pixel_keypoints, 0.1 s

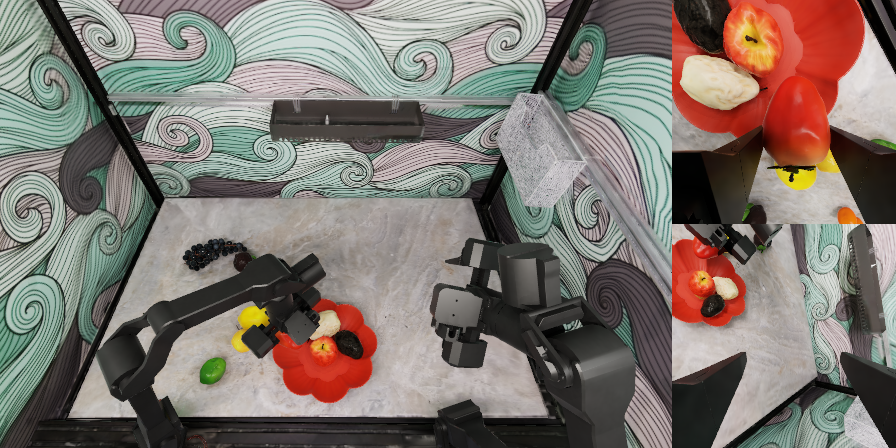R 184 109 581, -30 -11 95, 19 -98 -5, 86. L -116 248 815, 0 64 77, -66 57 -48, 52. Camera 894, 0 -65 -76

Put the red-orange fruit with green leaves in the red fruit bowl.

R663635500603641500616553500 L449631486450673500461659475
